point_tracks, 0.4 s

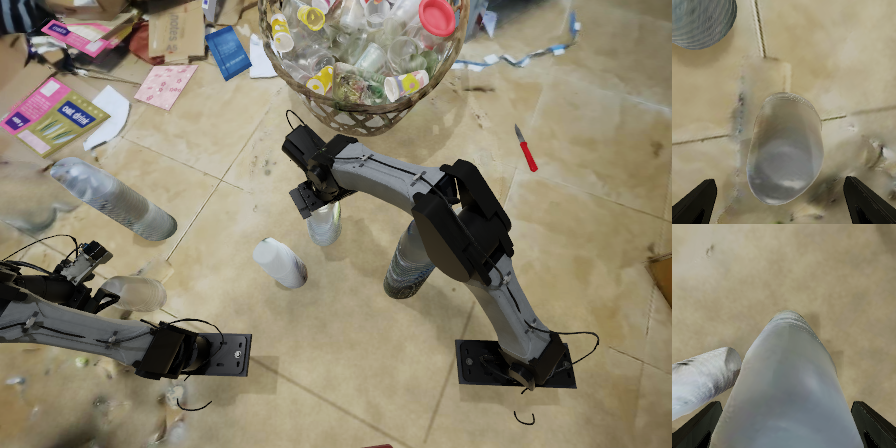R -33 -59 803, -12 19 97, 87 -46 20, 92. L -548 150 794, 24 16 96, 82 50 -28, 92. Camera 920, -5 -38 -92
0: (326.6, 183.3, 0.686)
1: (301.0, 209.7, 0.792)
2: (342.2, 188.7, 0.814)
10: (47.9, 289.6, 0.679)
11: (117.0, 301.6, 0.778)
12: (87.2, 275.1, 0.810)

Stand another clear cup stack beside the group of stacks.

0: (326.6, 182.6, 0.683)
1: (300.8, 209.2, 0.789)
2: (342.3, 188.0, 0.811)
10: (69.9, 292.4, 0.725)
11: (132.9, 303.5, 0.823)
12: (104.4, 278.5, 0.856)
